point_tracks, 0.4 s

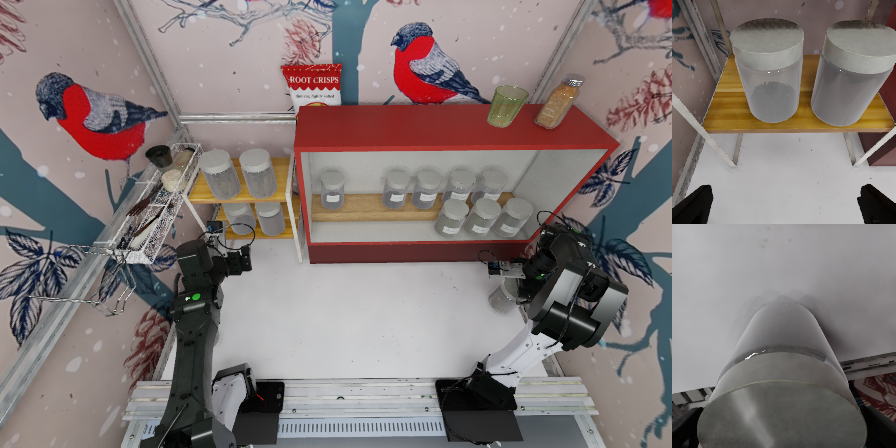R 556 198 845, 0 66 75, 24 -73 64, 91. L -291 66 764, -1 -40 92, 100 -1 1, 92. Camera 883, 0 -65 -76
0: (538.6, 267.3, 0.755)
1: (520.2, 304.9, 0.810)
2: (513.8, 273.2, 0.880)
10: (214.1, 272.1, 0.654)
11: (251.4, 247.7, 0.765)
12: (211.0, 248.1, 0.764)

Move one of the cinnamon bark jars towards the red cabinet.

0: (535.2, 270.5, 0.767)
1: (517.3, 307.5, 0.822)
2: (511.3, 275.6, 0.893)
10: (214.2, 272.2, 0.655)
11: (251.5, 247.7, 0.765)
12: (211.1, 248.0, 0.764)
